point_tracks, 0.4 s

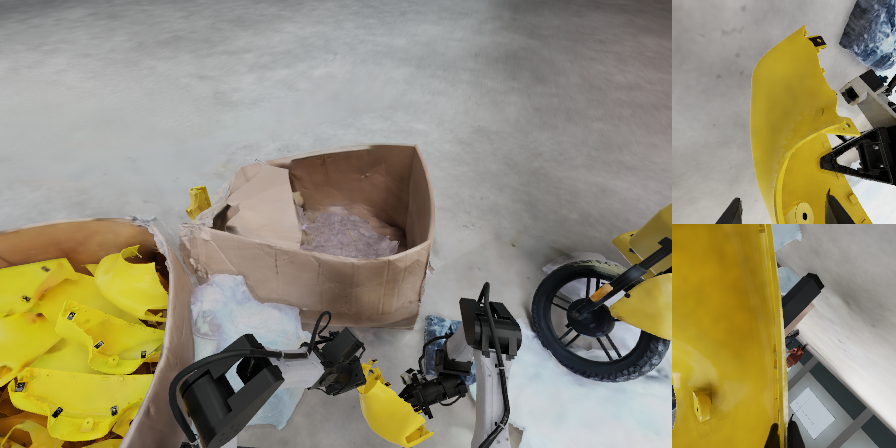R 162 503 870, -93 36 6, 37 92 11, 3. L 52 425 841, 44 56 70, 87 -45 -19, 45. Camera 1194, 0 -68 -74
0: (435.2, 390.7, 0.863)
1: (392.8, 401.4, 0.869)
2: (395.7, 408.5, 0.871)
10: (335.5, 372.1, 0.757)
11: (366.0, 377.7, 0.835)
12: (344.7, 386.3, 0.848)

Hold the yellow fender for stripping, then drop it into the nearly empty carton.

0: (435.2, 390.7, 0.863)
1: (393.0, 401.8, 0.869)
2: (395.5, 408.0, 0.871)
10: (338.6, 372.1, 0.767)
11: (366.6, 377.9, 0.848)
12: (349.0, 385.1, 0.858)
